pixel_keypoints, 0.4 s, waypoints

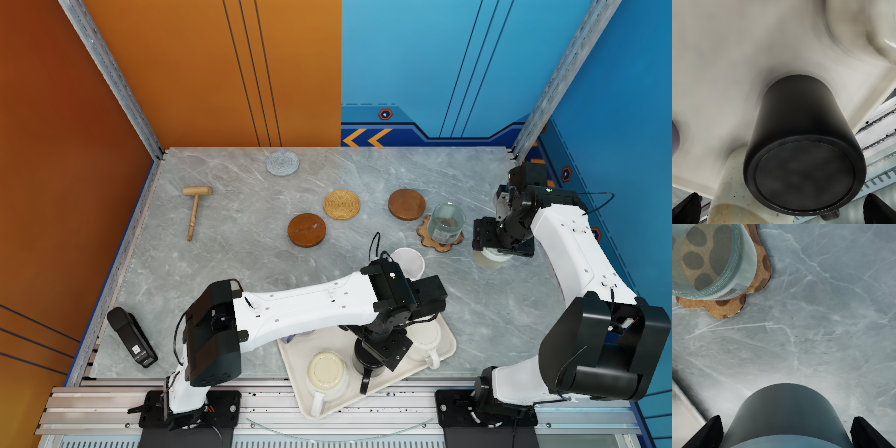R 351 49 809, 3 33 94, 99 13 -8, 72. L 65 233 714, -5 56 82, 77 55 -33, 92. Camera 847, 0 -55 -84

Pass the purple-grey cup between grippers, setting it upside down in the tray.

R657475532625499526647500534 L526627477545690477499632485
